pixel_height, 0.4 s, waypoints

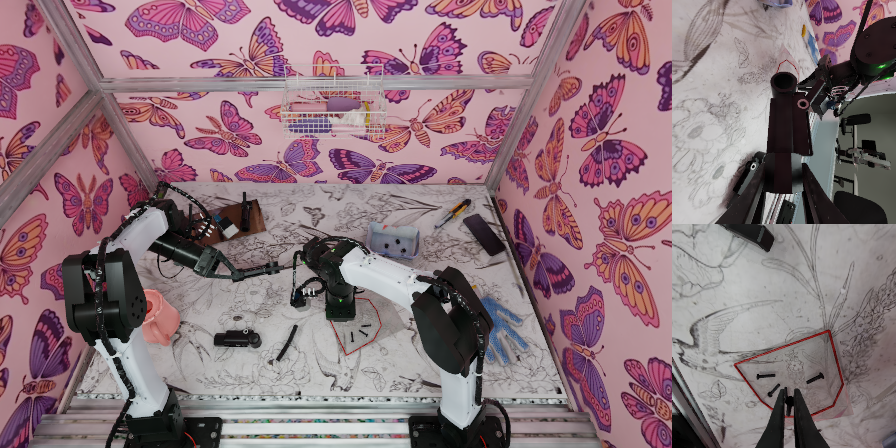R 4 816 365, -1 100 -3, 0 3 100, 7. L -245 726 426, 84 50 -19, 38 -81 -46, 30. Camera 884, 0 78 62, 100 1 0

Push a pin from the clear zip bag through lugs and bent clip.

R328299117503535519493 L238280138500505500470
